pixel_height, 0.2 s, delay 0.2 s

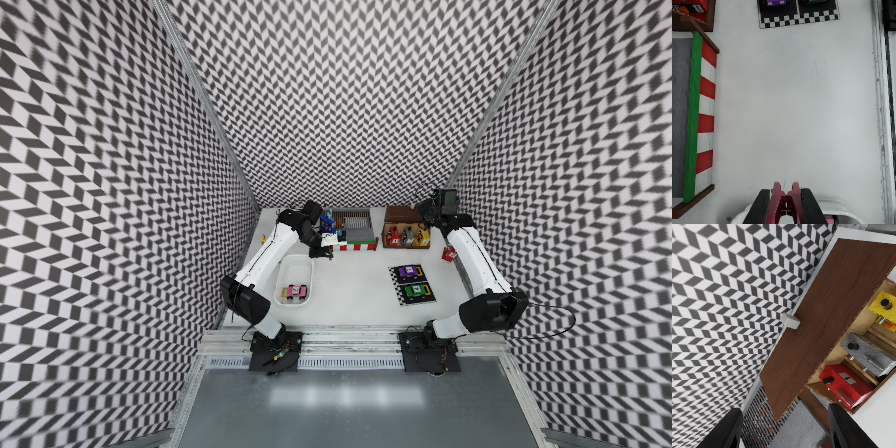R 361 585 550, 8 60 79, 48 67 -56, 52. L -28 639 375, 53 85 0, -1 0 -100, 18. Camera 896, -1 77 63, 100 1 0

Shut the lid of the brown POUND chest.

R422205301491523536515 L331253256500500500494
